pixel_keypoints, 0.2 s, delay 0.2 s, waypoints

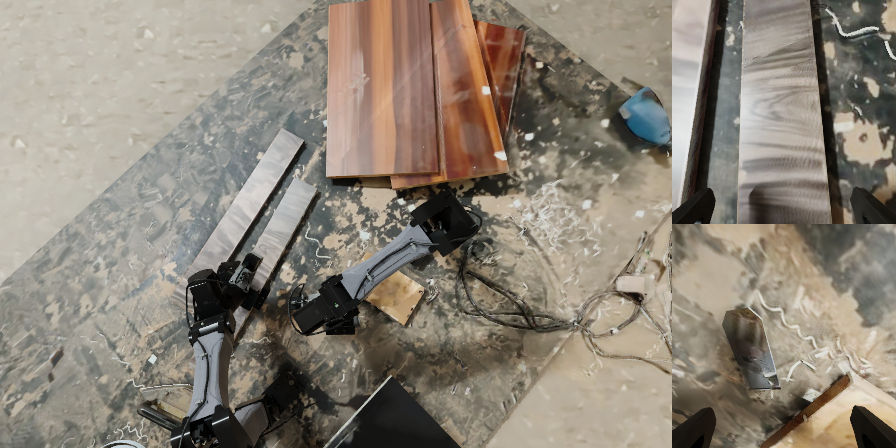R 12 212 964, 4 33 94, 0 -95 33, 91. L -218 130 998, 28 -41 87, 86 50 -4, 91. Camera 1062, 0 -20 -98

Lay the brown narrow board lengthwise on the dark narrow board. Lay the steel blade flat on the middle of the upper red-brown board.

R508652501508692504499620500 L393611497434585499394554494
